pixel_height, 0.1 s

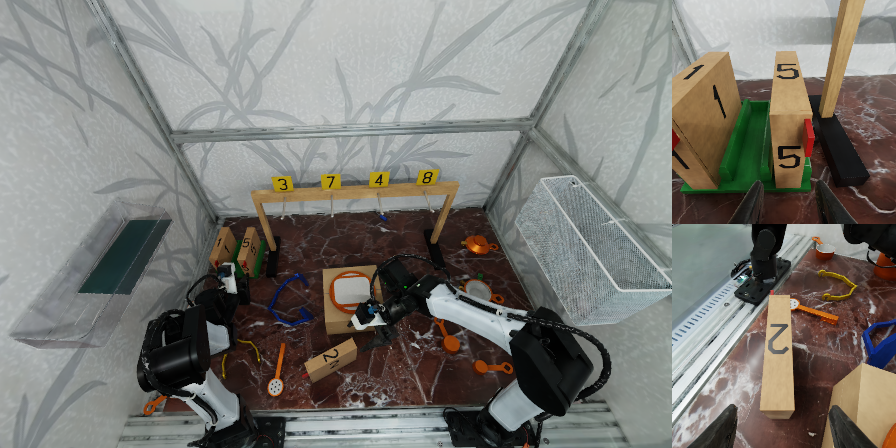R 34 735 247, -77 52 -36, -43 -1 90, 61. L -337 789 458, 4 26 97, 100 -2 -4, 37. Camera 869, -2 76 65, 100 3 0

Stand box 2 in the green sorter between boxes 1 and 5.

R358337135498499501499 L241277080500500500501
